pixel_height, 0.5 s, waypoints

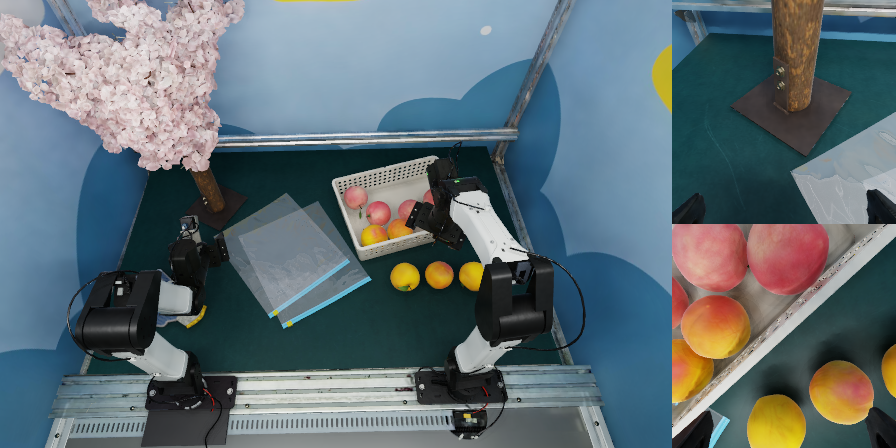R 226 825 530, 0 97 24, 89 11 -45, 90. L -371 890 562, -14 38 91, 99 1 15, 91. Camera 966, -1 83 56, 100 2 0

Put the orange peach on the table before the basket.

R407216121483415497487 L203239076
